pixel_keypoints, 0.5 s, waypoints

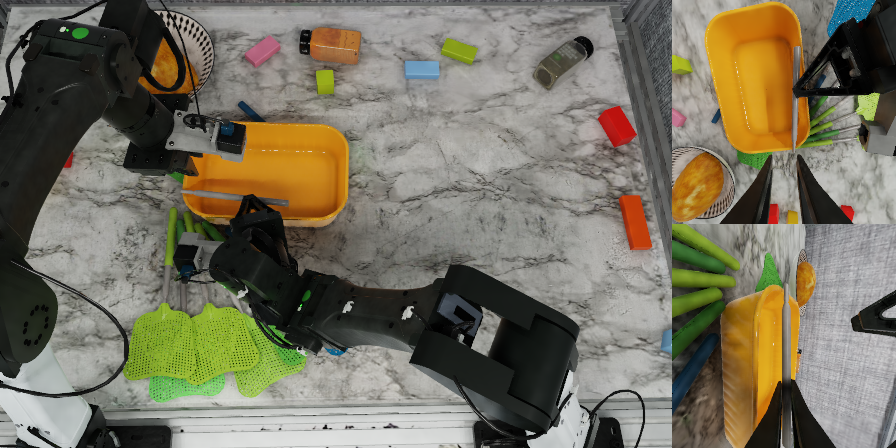R -122 -27 820, -29 -69 66, -4 -68 -73, 8. L -193 -83 771, 28 34 90, -16 94 -30, 24. Camera 850, 2 -36 -93

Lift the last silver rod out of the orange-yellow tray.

R423546461403452451403437457 L312358531361448522370401524
